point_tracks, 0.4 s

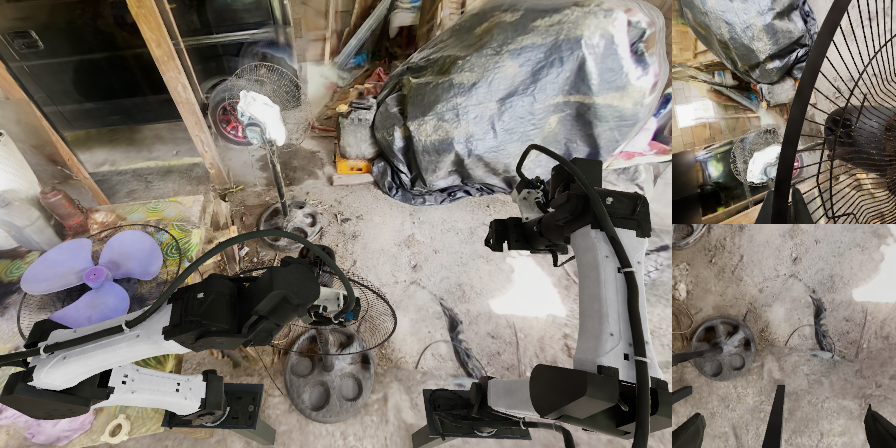R 380 41 636, 3 24 97, 100 4 -4, 92. L -36 81 565, 39 -32 86, -17 90 41, 8. Camera 812, -2 -66 -75
0: (547.9, 231.0, 0.519)
1: (484.4, 241.7, 0.638)
2: (536.9, 243.7, 0.634)
10: (283.4, 299.4, 0.461)
11: (316.2, 271.8, 0.570)
12: (318.2, 259.6, 0.559)

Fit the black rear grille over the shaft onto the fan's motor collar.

0: (548.0, 231.0, 0.519)
1: (484.5, 241.6, 0.638)
2: (536.9, 243.7, 0.634)
10: (284.8, 299.4, 0.464)
11: (315.8, 278.4, 0.579)
12: (320.2, 253.0, 0.556)
